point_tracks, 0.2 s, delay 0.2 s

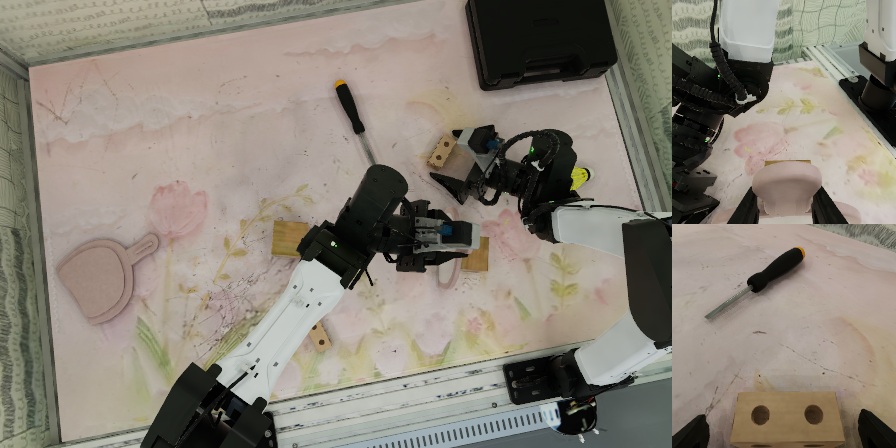R 207 -127 837, -79 -39 47, 49 -86 12, 89. L 187 29 684, 93 13 34, -9 99 -13, 32. Camera 832, 0 -15 -99
0: (510.3, 177.5, 0.780)
1: (433.6, 180.5, 0.830)
2: (460.9, 131.0, 0.844)
10: (388.8, 233.7, 0.643)
11: (458.6, 260.5, 0.680)
12: (460.3, 226.2, 0.687)

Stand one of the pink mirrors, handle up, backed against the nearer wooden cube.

0: (509.0, 177.5, 0.783)
1: (432.4, 179.9, 0.833)
2: (460.7, 130.5, 0.847)
10: (388.7, 236.5, 0.650)
11: (457.6, 252.2, 0.691)
12: (458.1, 239.2, 0.694)
